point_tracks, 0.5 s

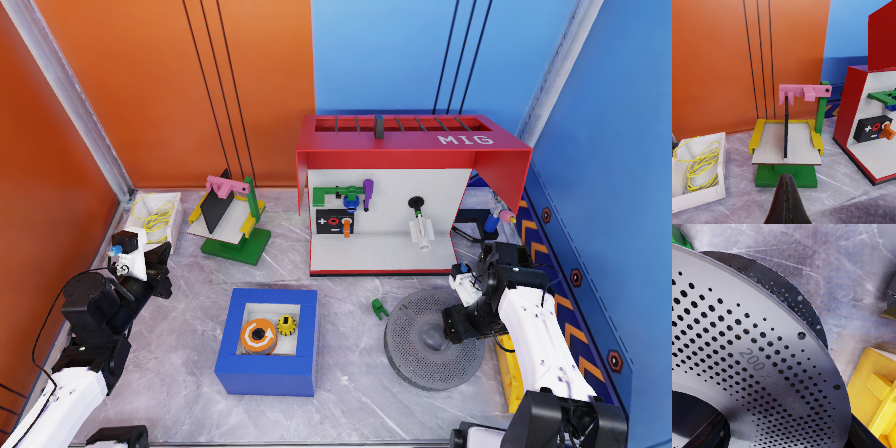R 264 219 805, -8 51 86, 98 -13 17, 74. L -332 47 768, 25 -68 69, 97 20 -16, 0. Camera 873, 0 -65 -76
0: (488.8, 312.1, 0.703)
1: (443.2, 334.8, 0.797)
2: (485.2, 326.9, 0.813)
10: (128.7, 297.8, 0.686)
11: (171.0, 249.2, 0.767)
12: (161.8, 247.1, 0.770)

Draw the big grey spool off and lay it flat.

0: (482.1, 327.3, 0.725)
1: (443.4, 356.7, 0.808)
2: (478.8, 351.3, 0.822)
10: (128.8, 297.9, 0.686)
11: (171.1, 249.3, 0.767)
12: (161.9, 247.1, 0.770)
